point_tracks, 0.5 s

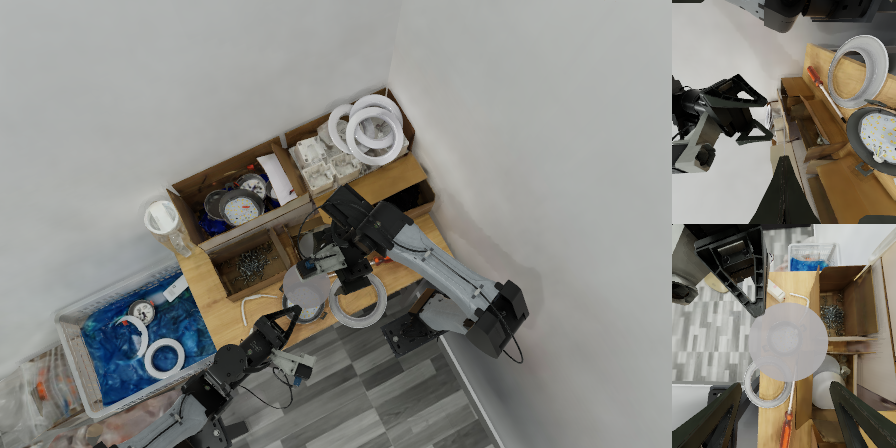R -15 98 1108, -47 50 73, -46 -84 28, 92. L -82 177 1104, 69 -62 39, -17 38 91, 1. Camera 1278, -1 -29 -96
0: (357.8, 244.6, 1.021)
1: (341.3, 296.2, 1.093)
2: (316.2, 248.9, 1.123)
10: (251.8, 352.6, 1.058)
11: (295.2, 312.0, 1.114)
12: (296.3, 309.5, 1.094)

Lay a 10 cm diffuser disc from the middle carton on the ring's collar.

0: (357.1, 245.9, 1.029)
1: (339.9, 297.2, 1.100)
2: (315.5, 249.7, 1.131)
10: (251.9, 352.6, 1.058)
11: (295.4, 311.9, 1.113)
12: (296.3, 309.6, 1.095)
